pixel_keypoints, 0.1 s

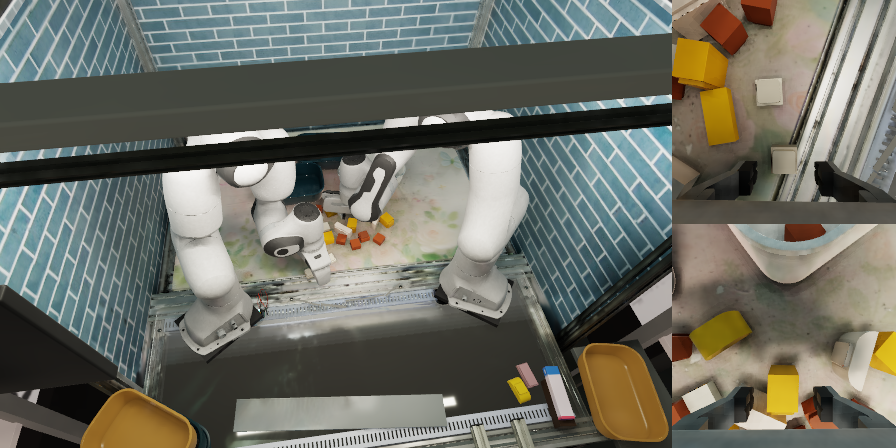R 58 -24 1427, 2 60 80, 99 10 -10, 52. L -78 134 1318, 0 59 81, 45 72 -53, 51. Camera 1191, 0 -59 -81

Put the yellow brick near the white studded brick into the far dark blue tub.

R517458500507489500525493500 L473532498480577496470548500
